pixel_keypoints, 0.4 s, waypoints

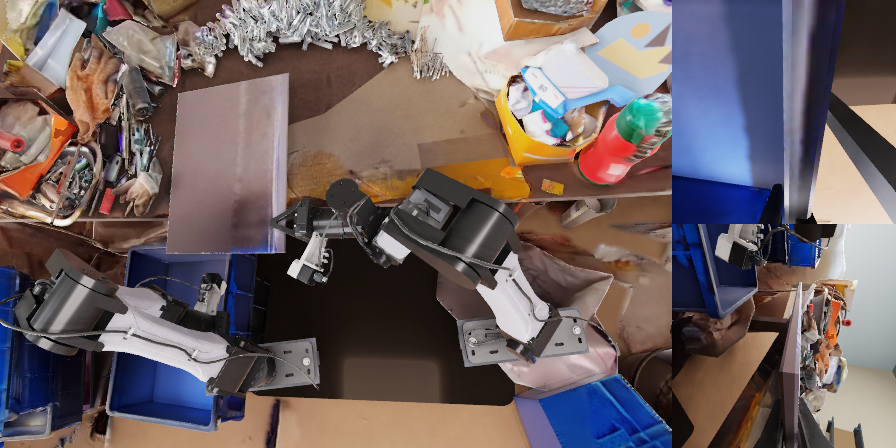R -110 0 875, -92 2 40, -39 -25 -88, 10. L -253 239 1020, 22 32 92, 97 -2 -23, 7. Camera 873, -11 -26 -96

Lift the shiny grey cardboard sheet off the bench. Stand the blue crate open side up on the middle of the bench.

R511489380450494385444488392 L313677413342683428332684423
